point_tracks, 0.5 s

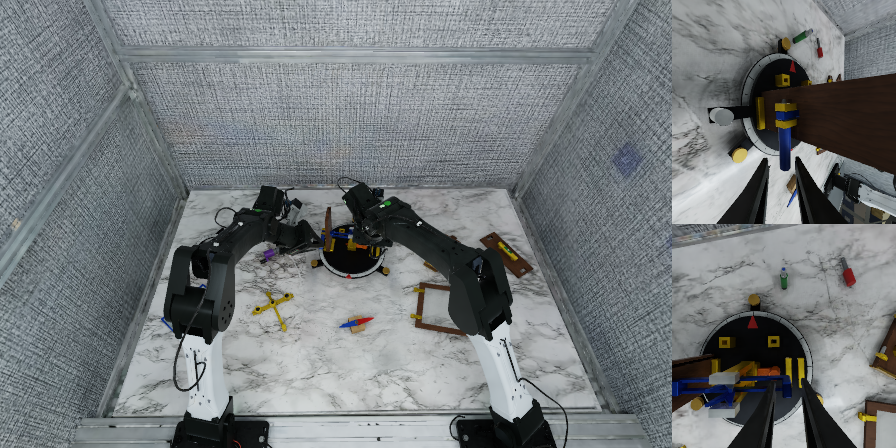R 101 35 977, 7 17 98, 99 12 -9, 26. L -53 57 964, 69 27 67, 71 -37 -59, 28. Camera 885, 0 -63 -78
0: (374.3, 229.9, 0.859)
1: (364.4, 235.5, 0.979)
2: (380.8, 237.6, 0.975)
10: (281.5, 234.0, 0.884)
11: (322.6, 242.0, 0.950)
12: (310.6, 247.9, 0.978)

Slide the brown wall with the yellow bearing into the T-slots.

0: (388.0, 221.6, 0.828)
1: (369.5, 236.1, 0.944)
2: (399.3, 232.6, 0.942)
10: (259.9, 233.3, 0.841)
11: (303.6, 235.0, 0.915)
12: (291.1, 236.6, 0.947)
